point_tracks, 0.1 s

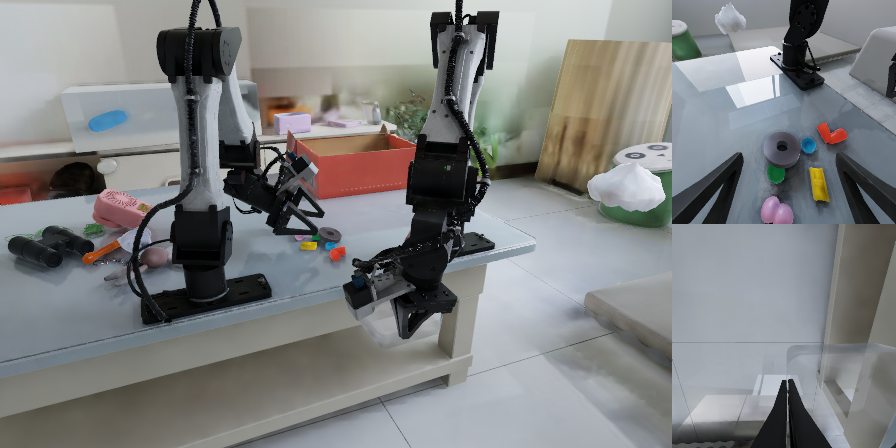R 105 160 662, -17 91 38, -38 -42 82, 2. L -42 -7 905, 90 43 6, -10 36 -93, 94. Camera 396, 0 -92 -39
0: (425.5, 260.7, 0.617)
1: (409.4, 335.2, 0.653)
2: (401.9, 326.2, 0.671)
10: (262.4, 195.6, 0.897)
11: (311.3, 231.2, 0.852)
12: (319.5, 211.4, 0.958)

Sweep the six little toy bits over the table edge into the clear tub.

0: (420.8, 263.7, 0.629)
1: (403.3, 334.8, 0.669)
2: (396.8, 326.5, 0.685)
10: (264.0, 201.2, 0.895)
11: (314.2, 233.7, 0.845)
12: (323.2, 213.1, 0.950)
